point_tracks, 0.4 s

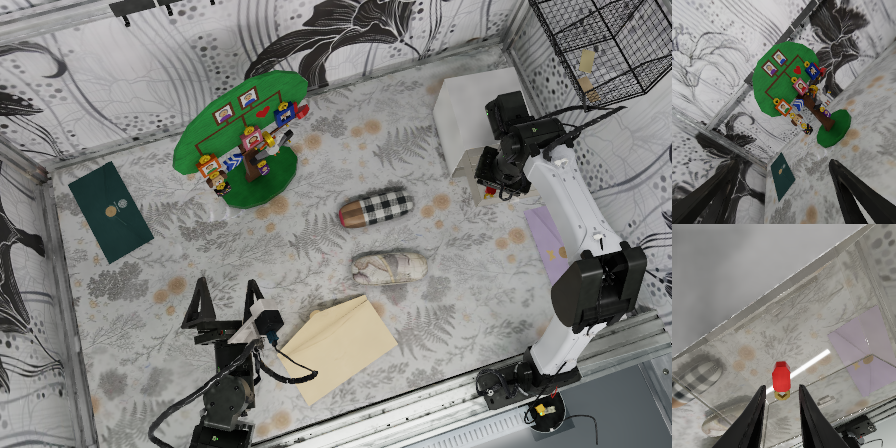R 320 -84 1042, 8 19 98, 93 33 -14, 35. L -177 103 854, -13 -95 29, 69 12 71, 91. Camera 1112, 0 -28 -96
0: (511.3, 163.9, 0.924)
1: (482.9, 177.5, 1.046)
2: (509.7, 186.3, 1.038)
10: (233.2, 362.4, 0.819)
11: (255.0, 288.3, 0.893)
12: (197.8, 286.0, 0.814)

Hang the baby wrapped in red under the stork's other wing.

0: (511.6, 165.8, 0.934)
1: (482.7, 177.1, 1.056)
2: (509.1, 185.4, 1.050)
10: (233.2, 362.4, 0.819)
11: (255.2, 288.4, 0.893)
12: (197.6, 286.0, 0.814)
